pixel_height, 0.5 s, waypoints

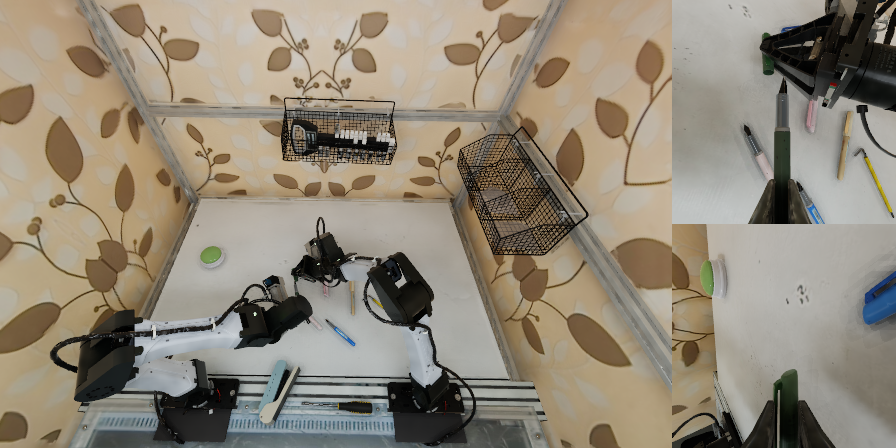R -132 854 479, -80 59 13, 60 79 9, 17. L -108 797 341, 21 73 65, 85 -47 25, 10. Camera 902, 1 77 63, 100 -1 0

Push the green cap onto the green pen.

R293269087504499513483 L299302105502494496490
